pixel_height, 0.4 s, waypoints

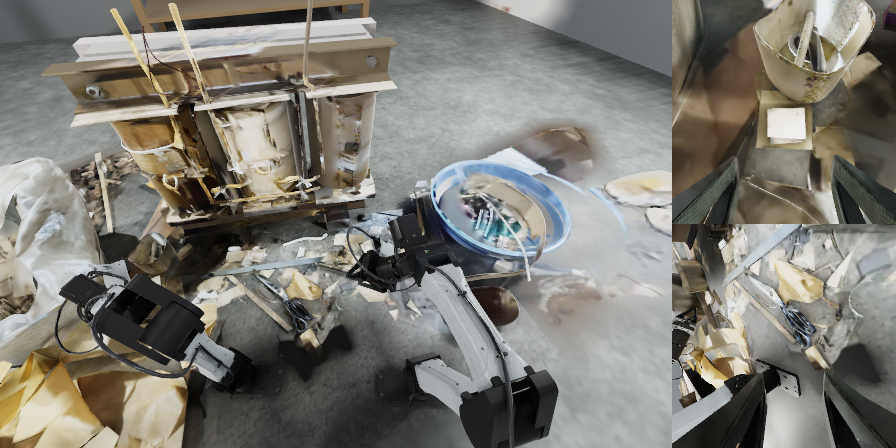R 48 621 330, -68 71 18, 71 70 -11, 40. L -587 731 360, -34 68 65, 88 -2 48, 62. Camera 829, -1 78 63, 100 1 0

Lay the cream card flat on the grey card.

R356277208500500499499 L138286109500502502501
